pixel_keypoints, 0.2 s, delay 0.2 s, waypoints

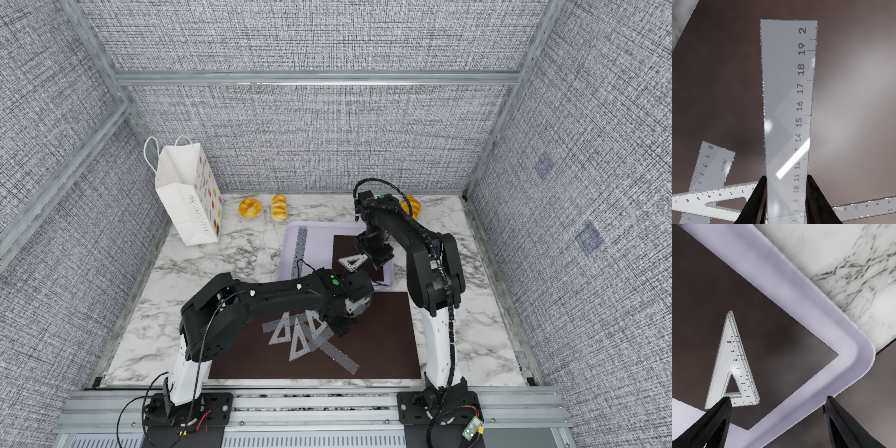R 112 111 957, 0 64 77, 59 62 -51, 69. L 9 280 859, 10 57 82, 63 60 -49, 27. Camera 876, 0 -64 -77

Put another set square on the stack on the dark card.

R537516472523536478544568472 L467576522479604530468596516
